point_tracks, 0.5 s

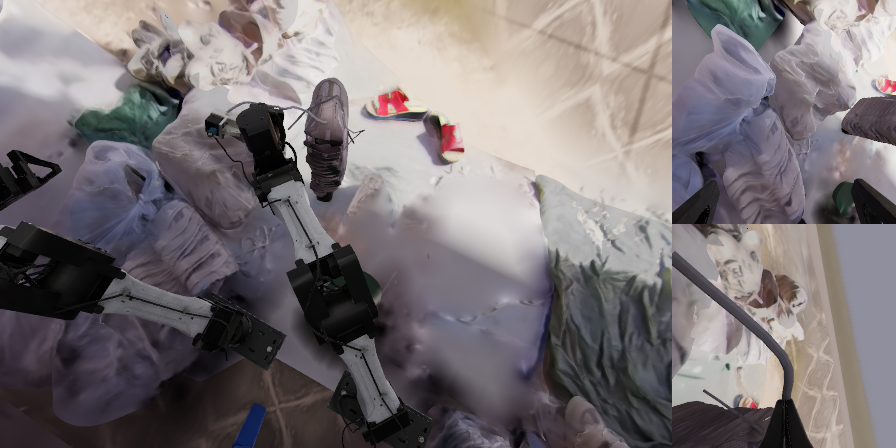R -163 -257 732, -20 -79 58, 26 -61 -74, 3. L -546 -79 600, 13 -28 95, 89 -39 -23, 95. Camera 1034, 0 -33 -94
0: (266.7, 142.9, 0.663)
1: (261.8, 112.2, 0.741)
2: (262.8, 103.3, 0.724)
10: (-46.2, 193.1, 0.486)
11: (56.9, 167.0, 0.587)
12: (13.9, 193.3, 0.613)

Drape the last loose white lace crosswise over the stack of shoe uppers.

0: (270.2, 159.0, 0.772)
1: (268.6, 129.1, 0.848)
2: (269.7, 122.7, 0.833)
10: (-46.2, 193.2, 0.486)
11: (56.9, 167.0, 0.587)
12: (14.0, 193.3, 0.614)
